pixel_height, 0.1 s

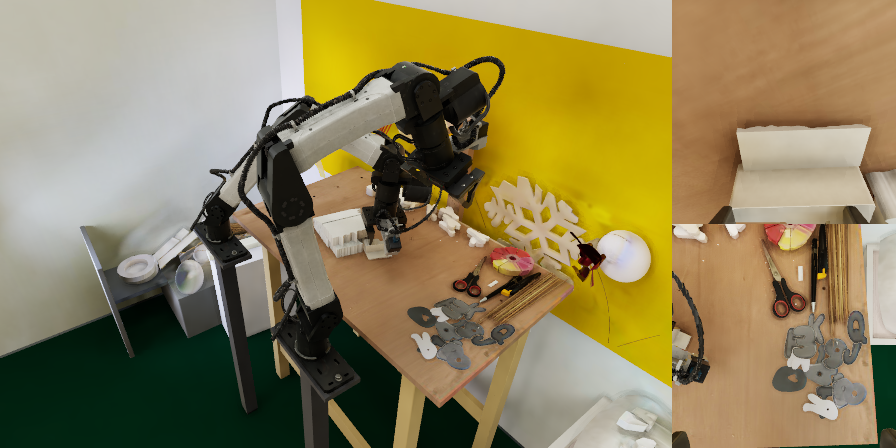R 207 430 745, 37 89 28, 59 1 -81, 94. L 115 703 964, -5 99 12, -98 -2 -18, 52. Camera 740, 0 56 83, 100 0 0

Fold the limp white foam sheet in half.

R447191310500500500501 L379233054510500500494
